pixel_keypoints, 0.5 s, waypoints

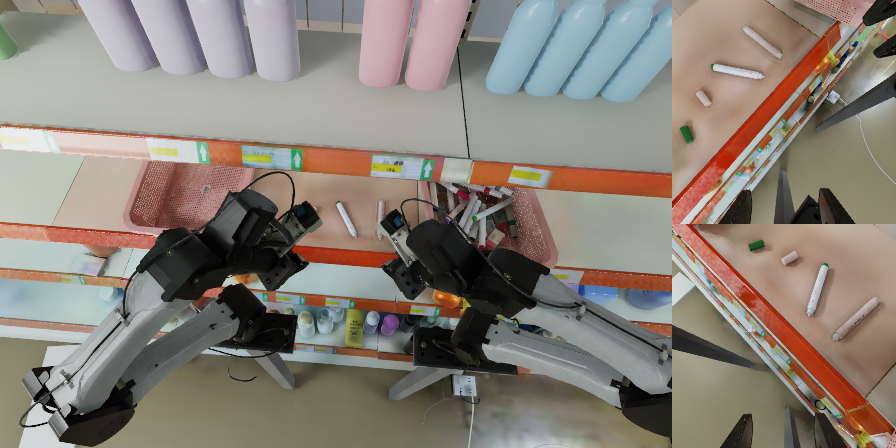R 111 72 742, -45 -6 89, 74 -58 34, 40. L -72 58 703, 51 7 86, 58 71 -40, 43. Camera 844, 1 -48 -88

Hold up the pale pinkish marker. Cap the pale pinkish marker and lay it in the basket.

R583551582539547579560526572 L420532647461528649439508629
